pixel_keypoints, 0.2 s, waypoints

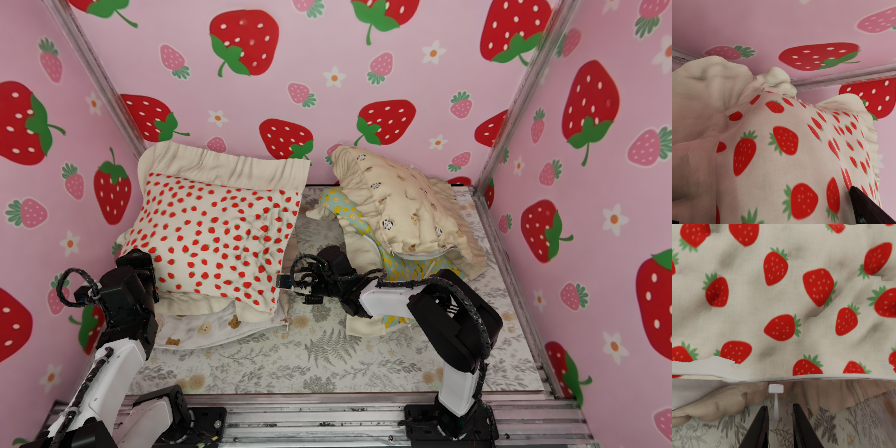R -117 150 870, -80 2 61, 9 -98 15, 18. L -480 107 804, -47 -43 77, 9 -89 -44, 88. Camera 876, 0 -63 -78

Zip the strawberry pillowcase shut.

R489593503453594504455578502 L303610500300549513305584489
